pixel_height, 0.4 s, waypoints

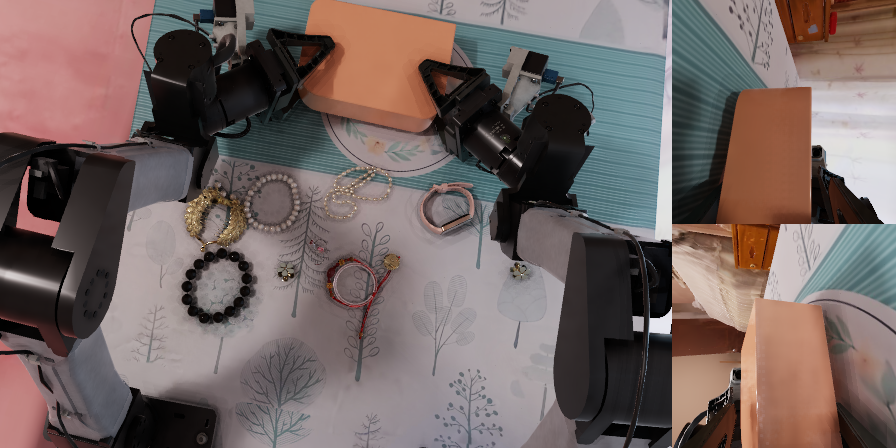R 118 711 279, -61 29 74, 24 95 -18, 67. L -23 700 307, 81 28 51, 27 -96 8, 68. Camera 751, 0 99 15, 100 0 0

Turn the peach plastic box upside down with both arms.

R426078045507500465509 L323060045519502533508
